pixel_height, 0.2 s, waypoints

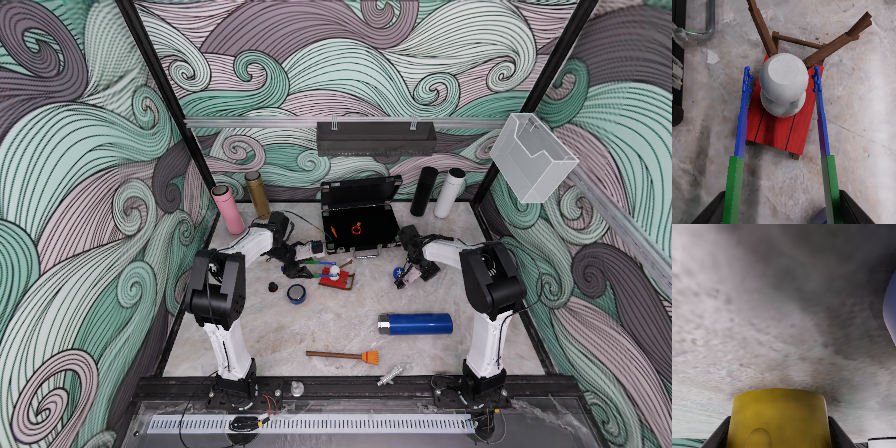R 322 854 510, 43 87 25, -50 0 87, 51. L -92 786 479, 61 79 3, 5 0 -100, 60. Camera 876, 0 76 65, 100 1 0

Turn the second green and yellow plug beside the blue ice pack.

R427268039500500502490 L310268090500500500498
